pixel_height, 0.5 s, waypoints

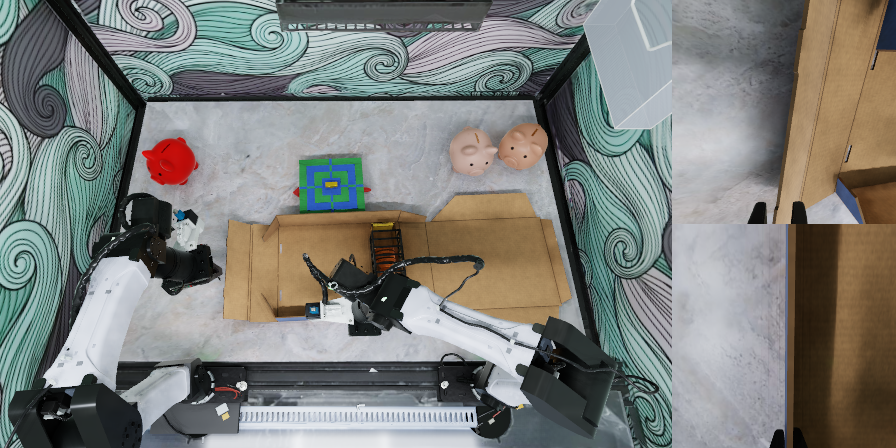R 28 835 102, -28 96 -2, -5 1 100, 3. L -260 783 184, 29 95 8, 93 -30 19, 11. Camera 893, 0 94 35, 100 0 0

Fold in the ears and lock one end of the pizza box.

R350315058500500500497 L207269066514512448505
